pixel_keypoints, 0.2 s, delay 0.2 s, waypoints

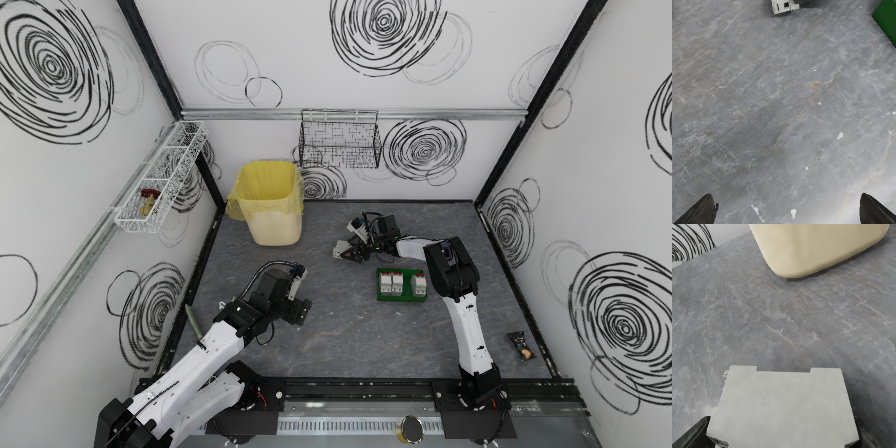R 39 95 1036, -90 18 39, 26 -48 84, 72. L -114 219 802, 32 8 95, 87 36 -32, 81. Camera 888, 0 -65 -76

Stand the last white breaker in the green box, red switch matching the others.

R551522427515529453520524425 L440626500475623502448601498
